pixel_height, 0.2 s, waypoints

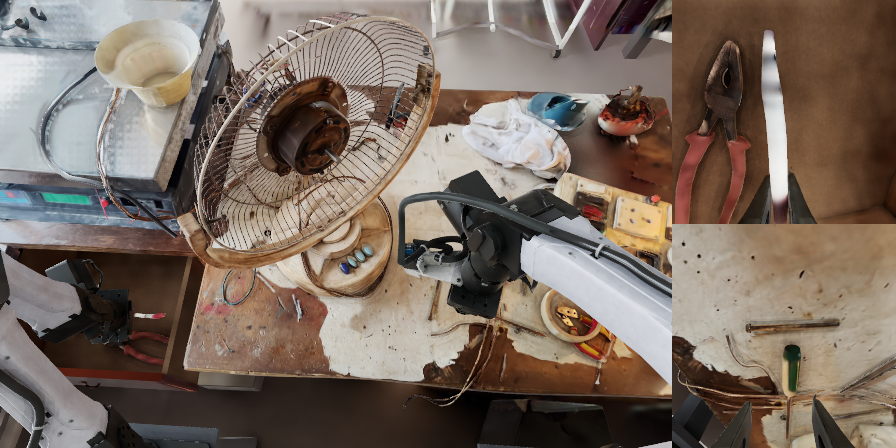R 186 648 193, 0 100 -1, 36 1 93, 40. L -472 877 224, -16 96 25, -7 -26 96, 10. Camera 960, -2 89 45, 100 3 0

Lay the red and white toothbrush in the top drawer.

R466293313501499499501 L124320055490509519490
